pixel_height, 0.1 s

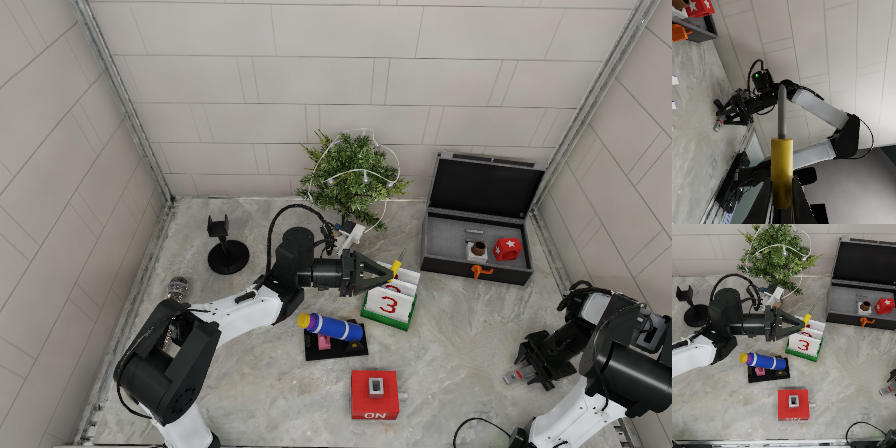R 447 905 327, -30 95 -11, -34 0 94, 46. L 106 655 422, 100 5 0, 4 -98 -21, 15. Camera 922, 1 76 65, 100 -1 0

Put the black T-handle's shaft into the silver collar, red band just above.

R526371017500500500496 L386276266500500500485
